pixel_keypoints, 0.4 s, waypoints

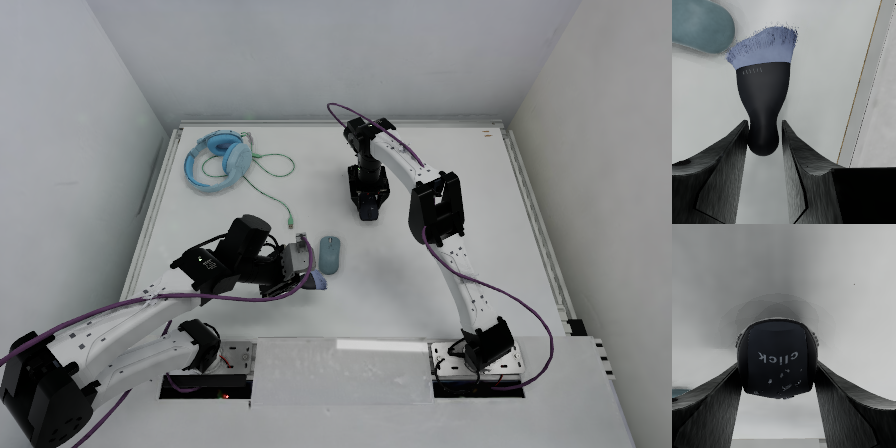R 92 -57 978, 1 49 87, 100 -7 3, 55. L -98 132 774, 69 21 69, 20 87 -46, 25. Camera 856, 0 -49 -87

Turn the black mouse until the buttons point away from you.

R536434496529477492536467502 L412578500458592508457580493
